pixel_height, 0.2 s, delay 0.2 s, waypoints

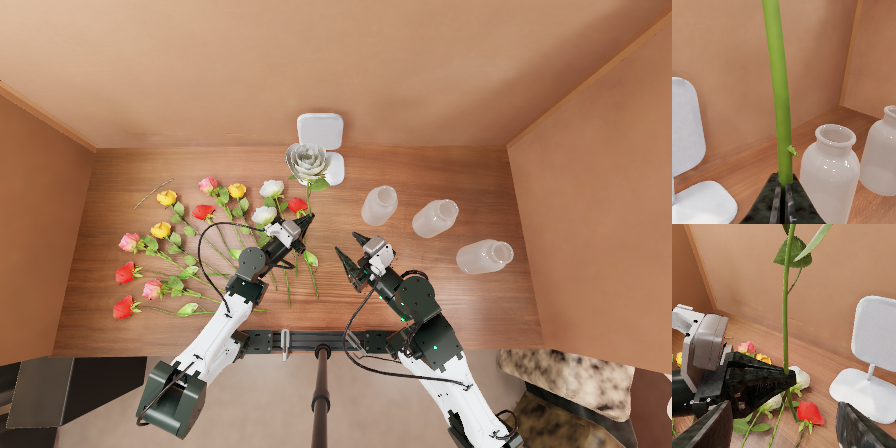R 53 599 104, -66 21 72, 75 11 65, 51. L -35 703 192, 70 0 71, 71 -2 -70, 5. Camera 998, 4 97 24, 100 -4 0

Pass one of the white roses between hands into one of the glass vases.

R348245416502498504499 L309219308505501499495
